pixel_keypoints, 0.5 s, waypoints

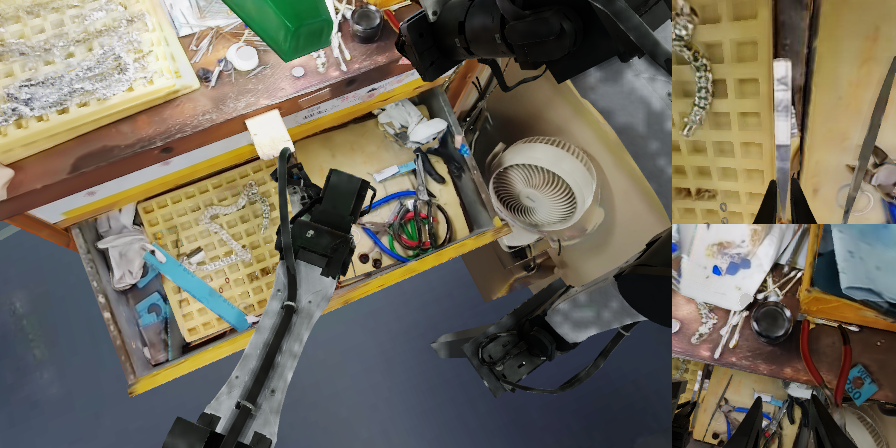R 95 -227 523, -32 -32 89, 82 -57 9, 33. L -41 13 732, -16 -11 98, 93 -35 11, 8. Camera 756, 1 -30 -95

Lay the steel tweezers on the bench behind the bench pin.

R638210500558242500596204500 L488520497485505497473510499
